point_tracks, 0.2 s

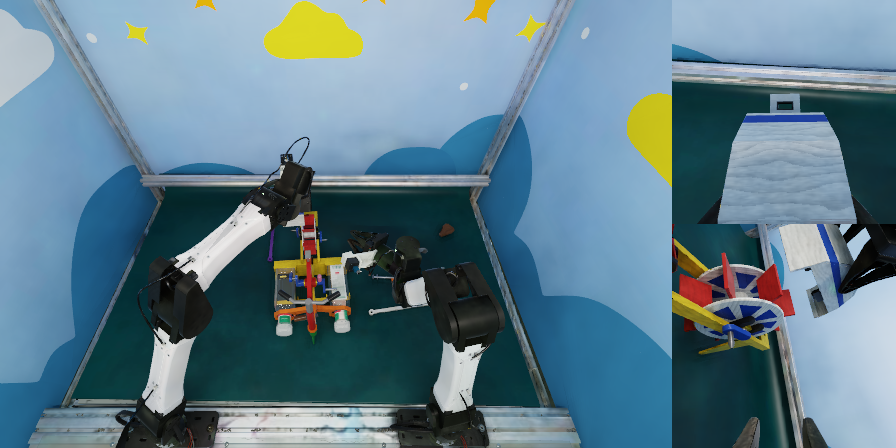R 49 37 914, -74 -47 48, 18 -83 -53, 26. L -123 -80 895, -8 -23 97, 100 -6 7, 60. Camera 871, 0 -63 -78
0: (387.9, 259.4, 0.856)
1: (351.7, 243.5, 0.926)
2: (355.1, 230.5, 0.902)
10: (289.1, 202.3, 0.779)
11: (306.2, 194.4, 0.898)
12: (277.1, 196.0, 0.893)

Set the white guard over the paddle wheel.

0: (387.9, 259.6, 0.848)
1: (351.3, 243.0, 0.917)
2: (354.8, 230.0, 0.892)
10: (295.1, 207.5, 0.758)
11: (309.5, 195.5, 0.874)
12: (283.9, 197.6, 0.870)
